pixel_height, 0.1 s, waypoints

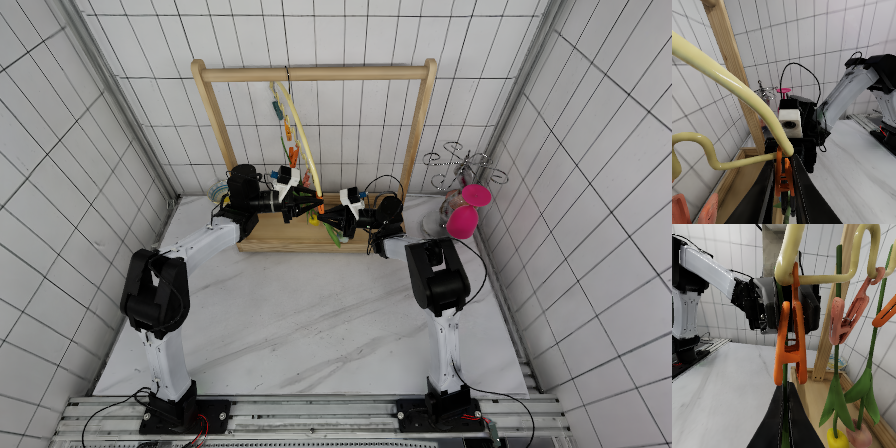R -38 642 569, -100 -9 -1, 0 -9 100, 3. L -45 571 564, 100 0 8, 8 14 -99, 17. Camera 879, 0 76 64, 100 0 0

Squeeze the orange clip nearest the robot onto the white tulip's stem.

R323216234498501500497 L318201300496501501496
